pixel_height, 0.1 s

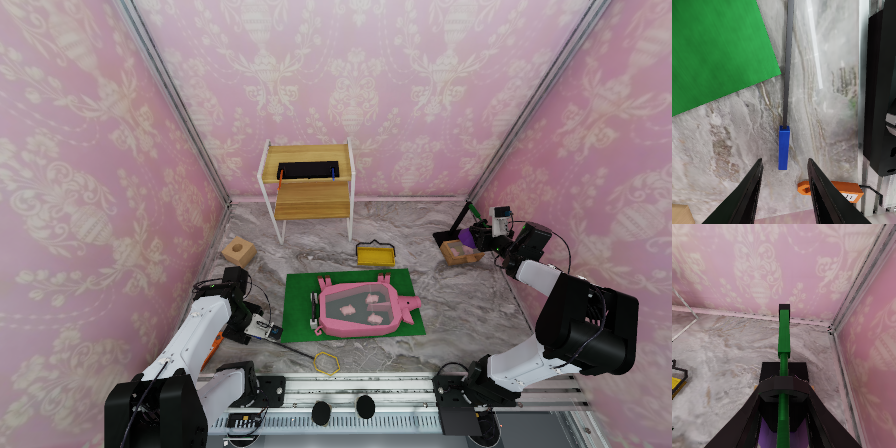R 490 630 496, -15 39 91, 99 0 16, 40. L -253 742 195, 3 100 -3, -30 -2 -95, 47. Camera 797, 0 77 63, 100 0 0

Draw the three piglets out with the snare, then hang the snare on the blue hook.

R478229166500500500489 L254332037501502501499
